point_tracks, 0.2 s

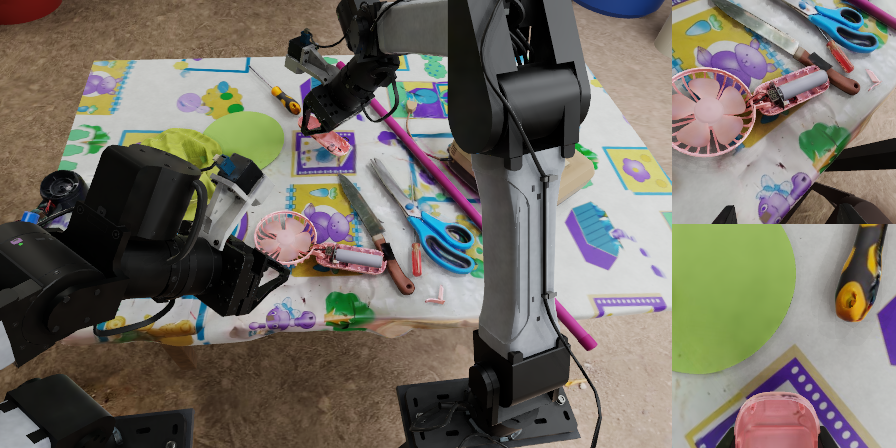R -37 -172 738, -54 33 77, 58 -51 63, 40. L -85 48 499, 55 8 83, 77 35 -54, 55. Camera 556, 6 -57 -82
0: (354.4, 84.0, 0.645)
1: (303.5, 131.1, 0.719)
2: (324.8, 118.6, 0.756)
10: (175.7, 265.5, 0.399)
11: (286.3, 279.0, 0.479)
12: (243.0, 252.9, 0.519)

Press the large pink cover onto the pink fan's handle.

0: (365.9, 73.1, 0.628)
1: (302.2, 106.3, 0.695)
2: (324.3, 101.0, 0.733)
10: (176.6, 238.3, 0.417)
11: (289.4, 252.3, 0.487)
12: (248.6, 234.0, 0.534)
